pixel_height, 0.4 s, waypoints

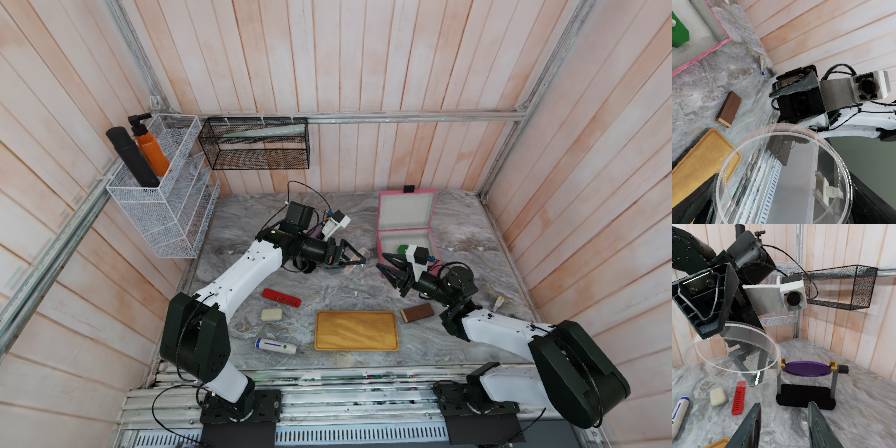R 120 651 403, -86 -9 50, 50 0 87, 33. L 44 636 392, 93 34 -12, 27 -87 -42, 85. Camera 895, -1 78 63, 100 1 0

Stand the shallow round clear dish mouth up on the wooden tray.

R383262240500498500499 L356261266500503496459
